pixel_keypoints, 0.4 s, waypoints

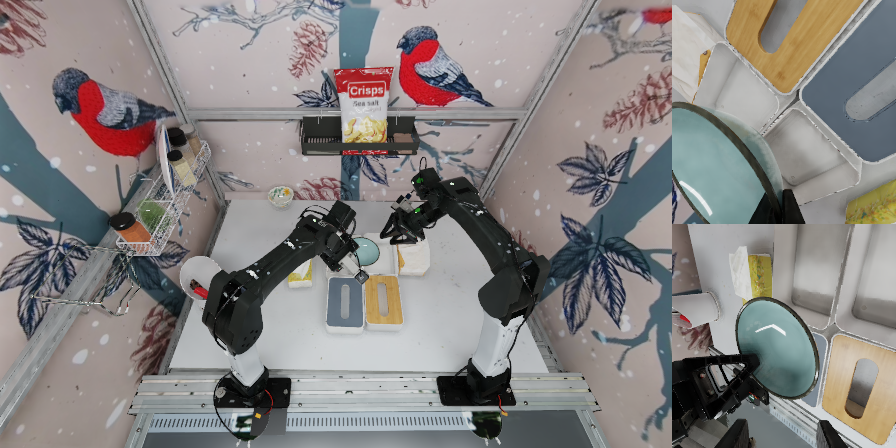R 154 42 800, -65 51 56, 76 44 48, 40. L 41 109 826, 38 40 83, -72 69 0, 5. Camera 873, 0 -66 -75

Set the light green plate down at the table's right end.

R585489499546516501557526496 L498533496513555496516549496
